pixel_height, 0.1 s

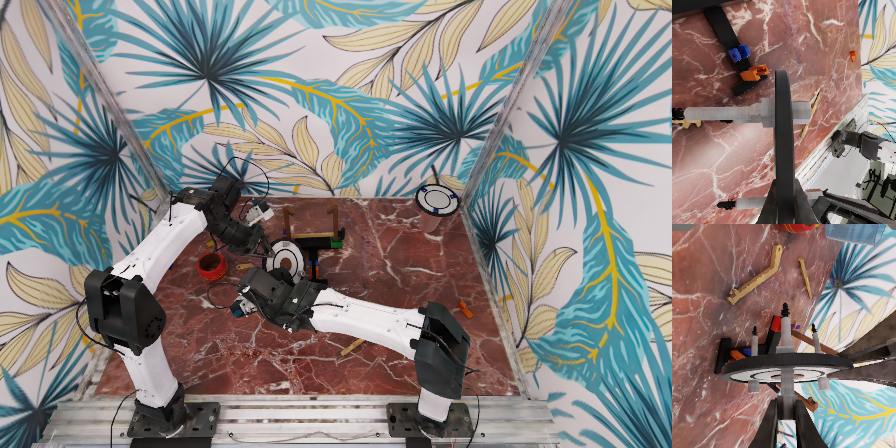R -127 697 387, -21 62 75, -38 -76 53, 14. L -159 690 452, 66 75 -5, 71 -64 -30, 9. Camera 911, 2 78 63, 100 -2 0

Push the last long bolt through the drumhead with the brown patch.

R274279201498497501486 L269254220500500500491
